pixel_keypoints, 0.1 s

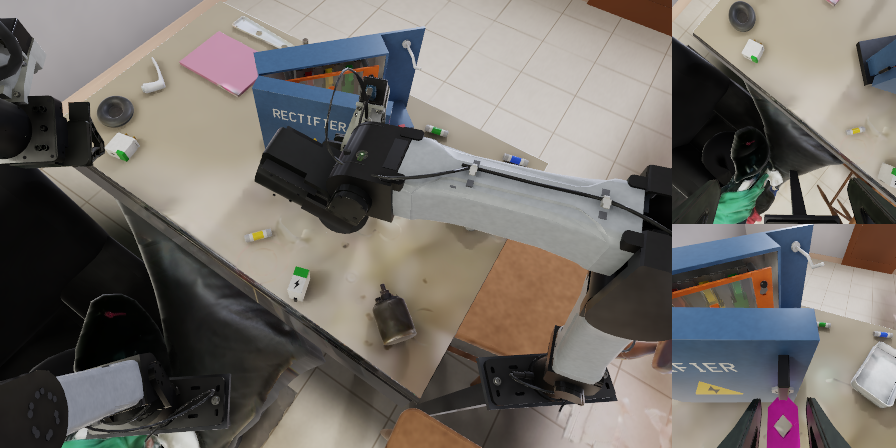R 47 -111 585, 21 -51 83, 97 21 -12, 34. L -333 -91 480, -7 0 100, 100 -6 7, 92. Camera 693, 2 -47 -88

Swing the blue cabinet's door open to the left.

R517440482511380485550393485 L144348500272383500175390500
